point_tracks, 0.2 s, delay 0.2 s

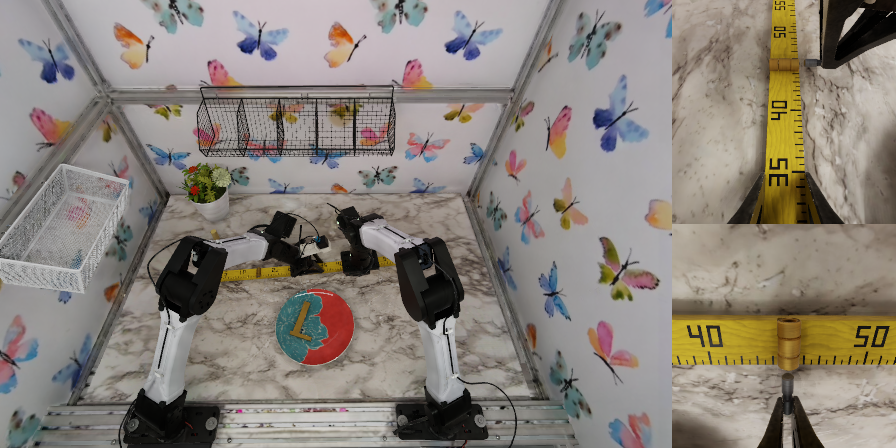R 67 149 984, 0 57 82, 99 -11 8, 7. L -51 131 1011, 72 38 58, 13 75 -65, 30. Camera 884, 0 -63 -77
0: (360.8, 253.8, 0.885)
1: (353.7, 274.0, 0.982)
2: (362.5, 272.9, 0.985)
10: (288.3, 253.8, 0.941)
11: (320.2, 273.2, 0.995)
12: (318.7, 259.8, 1.027)

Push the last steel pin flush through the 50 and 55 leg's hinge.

0: (360.4, 253.3, 0.890)
1: (354.8, 273.8, 0.987)
2: (361.3, 272.9, 0.989)
10: (288.3, 253.8, 0.941)
11: (319.8, 269.1, 1.004)
12: (319.2, 263.7, 1.017)
